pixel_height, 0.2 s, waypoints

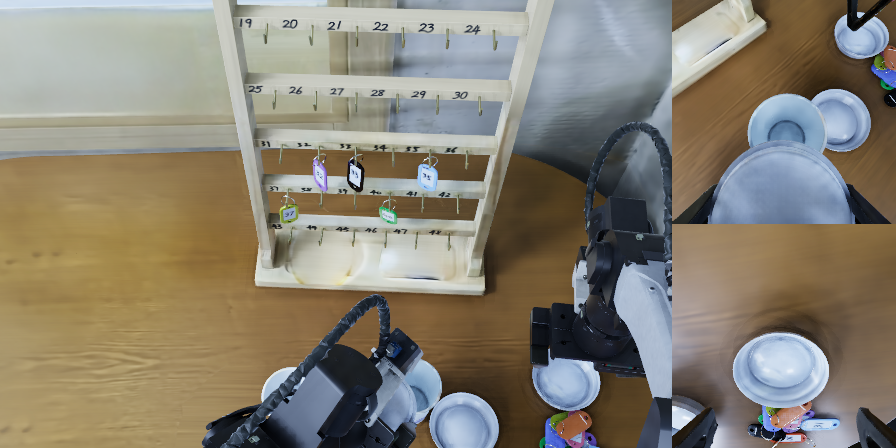R 273 881 333, 0 100 -2, 99 0 -13, 93. L 35 842 273, 48 74 47, 71 0 -71, 79. Camera 947, -1 86 51, 100 2 0

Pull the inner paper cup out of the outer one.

R579364066500500500501 L380404106500500500495
